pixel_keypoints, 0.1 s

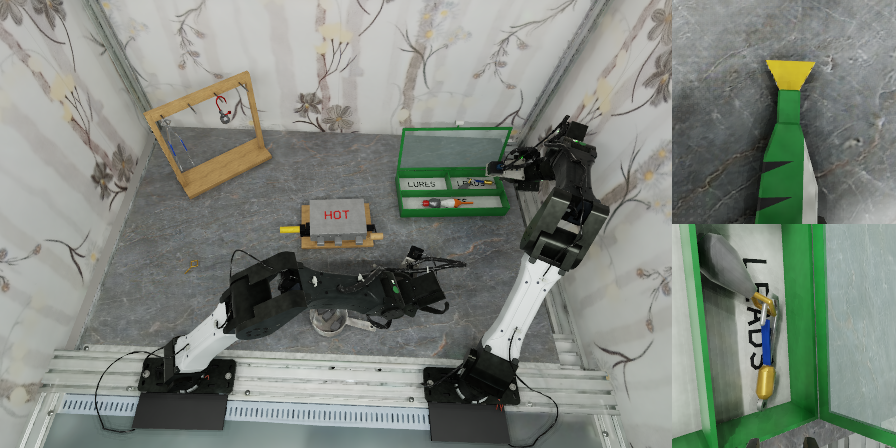R 461 -135 1054, -33 0 94, 3 -100 1, 20. L 159 161 947, 24 0 97, 89 39 -22, 25. Camera 903, 1 -53 -85

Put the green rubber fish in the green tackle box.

R706412480670428483669412482 L560611500568600503561595497
